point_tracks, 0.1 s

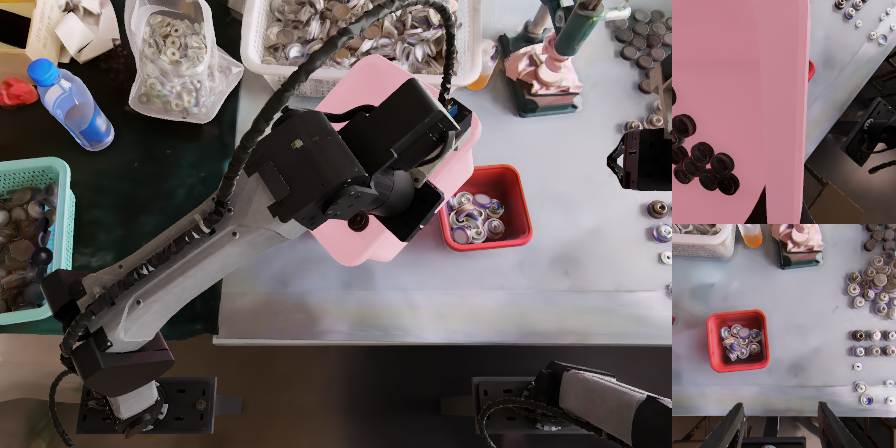R 363 -76 612, 0 -11 99, 100 -1 0, 52. L 98 -28 616, 48 9 87, 64 64 -42, 9. Camera 863, -1 -34 -94
0: (709.8, 159.0, 0.493)
1: (607.0, 161.2, 0.612)
2: (666.8, 160.6, 0.612)
10: (376.5, 185.3, 0.511)
11: (425.8, 208.7, 0.609)
12: (408.9, 193.9, 0.622)

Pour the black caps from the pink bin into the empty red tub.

0: (709.9, 159.1, 0.493)
1: (607.2, 161.4, 0.612)
2: (667.0, 160.8, 0.612)
10: (391.6, 161.2, 0.491)
11: (462.6, 187.4, 0.570)
12: (451.4, 177.0, 0.582)
